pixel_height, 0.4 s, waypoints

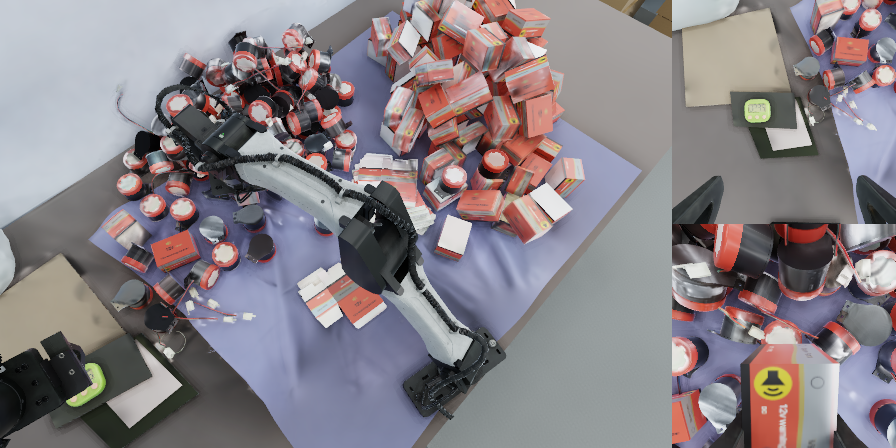R -182 674 419, -11 92 39, 98 3 22, 41. L -355 501 41, -26 89 38, 85 2 53, 94. Camera 800, 0 90 43, 100 0 0

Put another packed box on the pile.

R268181171499512500494 L035377299
